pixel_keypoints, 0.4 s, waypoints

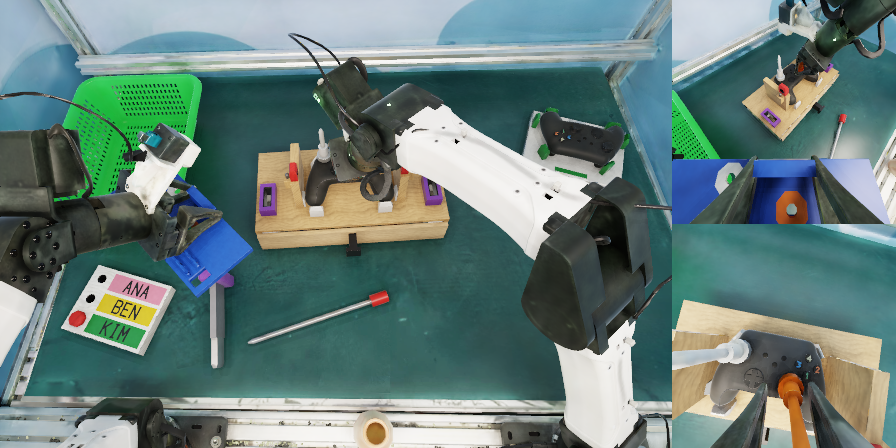R 41 -105 707, -5 0 100, 97 -25 5, 40. L -180 -27 556, 57 -19 80, 71 61 -36, 52. Camera 708, -5 -47 -88

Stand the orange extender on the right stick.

R548341356511377380553361383 L276495500381492501351448498
